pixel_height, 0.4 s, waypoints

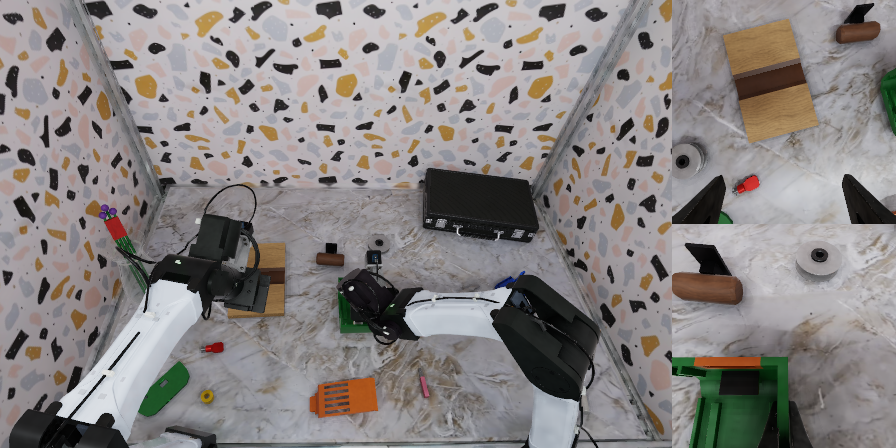R 100 795 489, -2 69 72, 100 -1 4, 6. L -166 681 425, 9 86 51, 99 0 -17, 88. Camera 848, 2 75 66, 100 -3 0

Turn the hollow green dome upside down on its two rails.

R369296047501500502494 L242289167500500500500
